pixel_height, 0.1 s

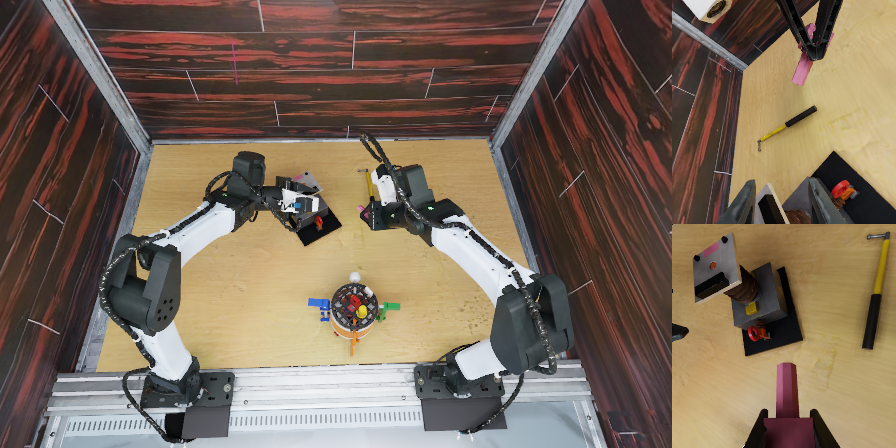R 89 768 472, -50 74 45, 86 39 32, 26. L -44 755 509, 86 42 29, -7 65 -76, 38. Camera 936, 1 86 50, 100 -1 0

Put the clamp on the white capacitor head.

R368215169500500500474 L328202184520521493501
